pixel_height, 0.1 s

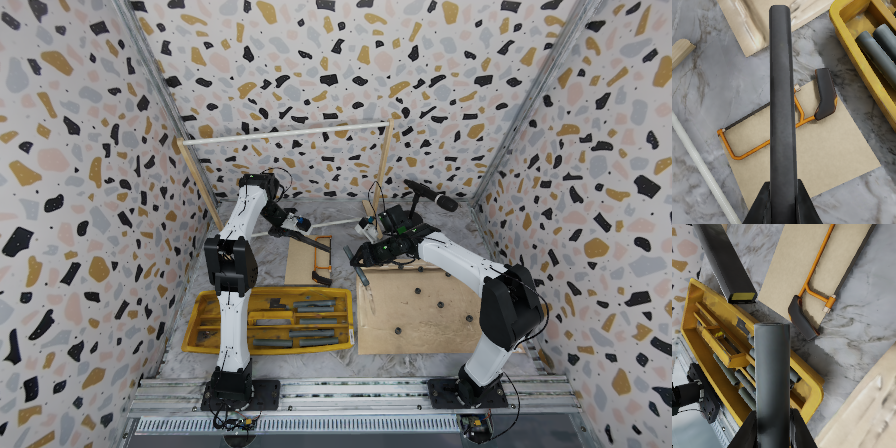R 71 726 451, -71 70 6, 66 63 41, 18. L -111 731 551, 56 82 -8, -43 20 -88, 14. Camera 894, 1 77 64, 100 -1 0

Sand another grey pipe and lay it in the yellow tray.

R351278143498477481482 L299237159499500500486
